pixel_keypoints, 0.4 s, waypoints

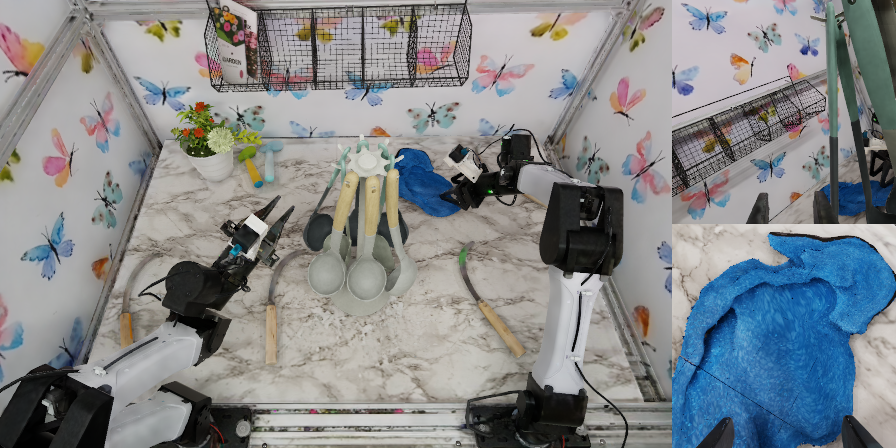R 293 -92 1027, -60 2 80, 58 -68 45, 62. L -91 -30 665, 60 -79 12, 79 61 2, 22. Camera 835, -2 -56 -83

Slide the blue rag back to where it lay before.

R647451499598469502613438498 L400559500456486500434461500
